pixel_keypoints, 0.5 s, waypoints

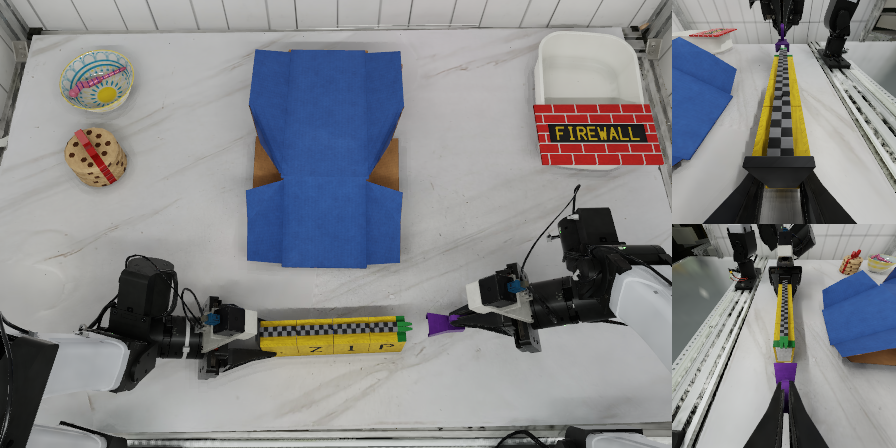R 162 123 759, -87 23 43, -4 -91 40, 7. L -98 164 820, 93 11 36, 4 92 -40, 35. Camera 846, 0 -40 -91

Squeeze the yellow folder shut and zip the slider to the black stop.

R719618496625653496622630492 L345668500431685509431663492
